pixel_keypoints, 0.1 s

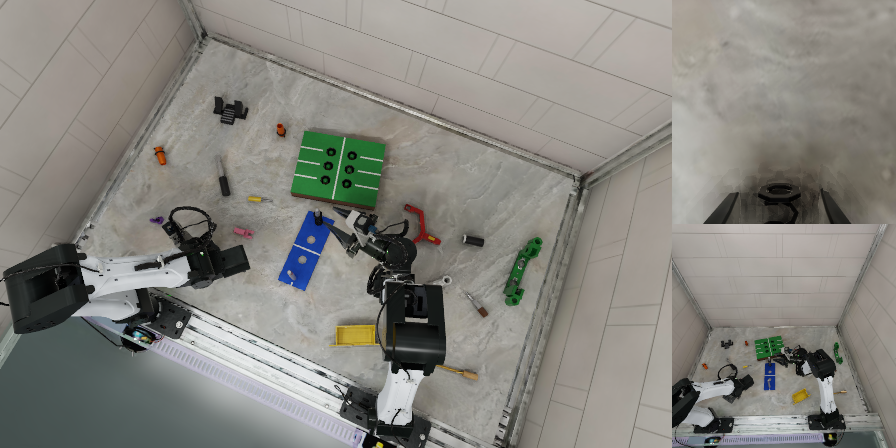R -8 -14 922, -84 -53 12, -55 81 -22, 38. L -336 75 1008, -32 -16 94, 78 -60 16, 42. Camera 1012, 0 -26 -97

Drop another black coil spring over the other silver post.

R541533500504474501489508499 L367563500376534500357555501
